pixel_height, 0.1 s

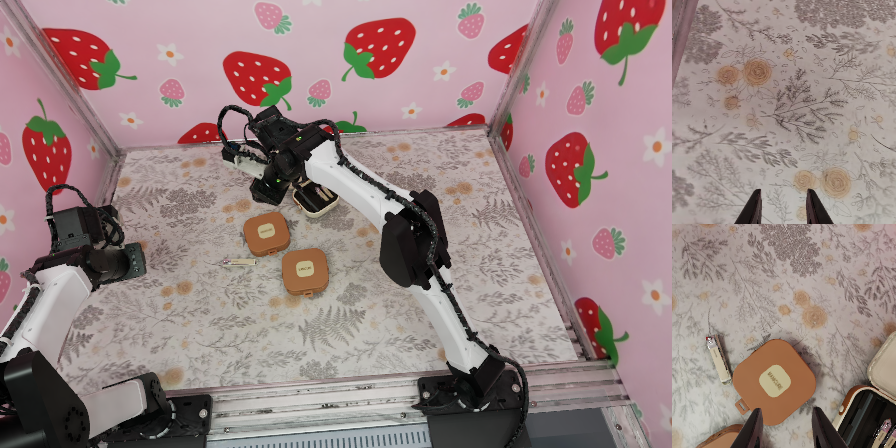R -180 673 540, -53 82 22, 33 -4 94, 33. L -450 728 396, -13 86 50, 97 0 26, 29. Camera 849, -2 83 56, 100 2 0

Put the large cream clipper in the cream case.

R239227119496472492501 L133263121500500500501
